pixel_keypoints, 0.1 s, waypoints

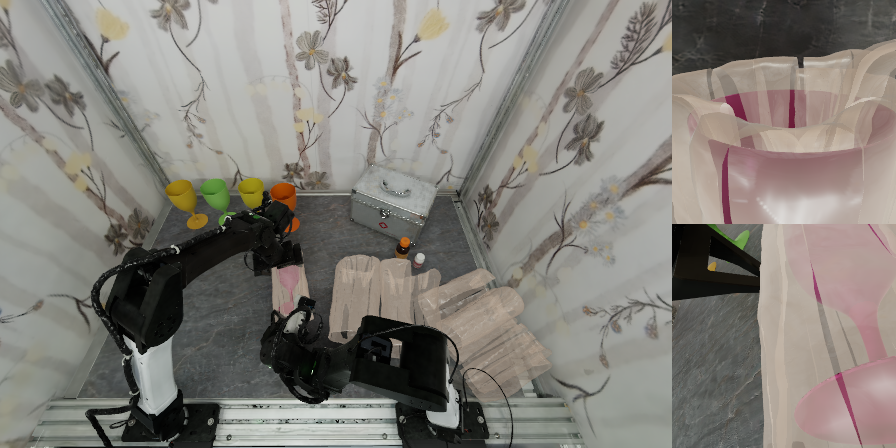R -157 240 739, -44 -43 79, 71 37 60, 6. L -151 130 823, 18 53 83, 96 -28 -3, 93. Camera 797, 0 -63 -78

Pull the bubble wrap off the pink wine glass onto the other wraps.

R450686467432630470438632465 L426520431463546439421563436
